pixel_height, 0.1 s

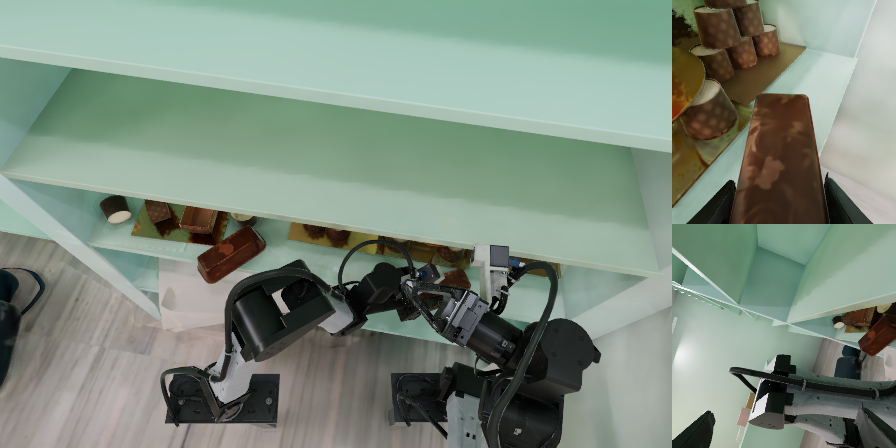R 114 539 193, -83 0 56, 19 94 29, 91. L 226 866 311, 89 36 28, 30 -1 -95, 55. Camera 917, 1 88 48, 100 -2 0

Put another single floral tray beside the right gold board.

R412289379500500500501 L433287052500500500498
